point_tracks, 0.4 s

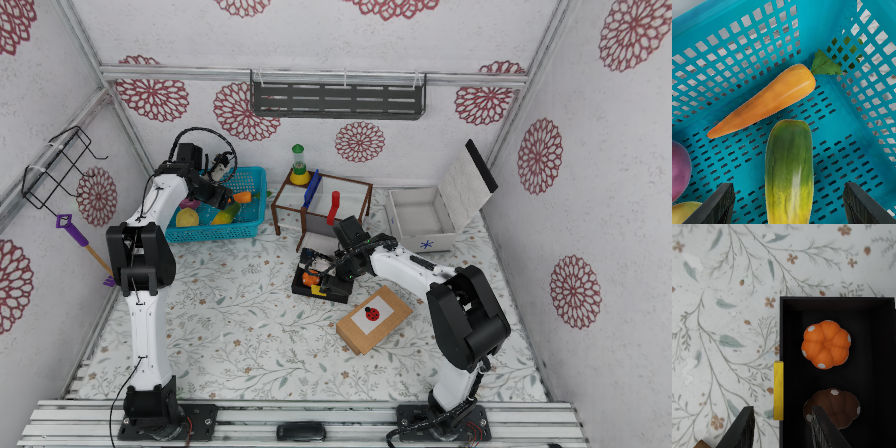R -27 155 898, -53 44 72, 19 -77 61, 36. L -355 -82 1059, 17 14 98, 91 36 -21, 68. Camera 881, 2 -64 -77
0: (351.3, 267.1, 0.812)
1: (323.3, 292.6, 0.881)
2: (327.8, 274.0, 0.915)
10: (199.8, 188.3, 0.942)
11: (233.5, 202.5, 1.050)
12: (209.5, 192.8, 1.068)

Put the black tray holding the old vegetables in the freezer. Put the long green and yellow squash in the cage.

0: (344.4, 273.3, 0.836)
1: (317.3, 296.6, 0.907)
2: (321.8, 280.1, 0.938)
10: (206.3, 200.3, 0.994)
11: (237.2, 215.1, 1.100)
12: (214.3, 205.1, 1.120)
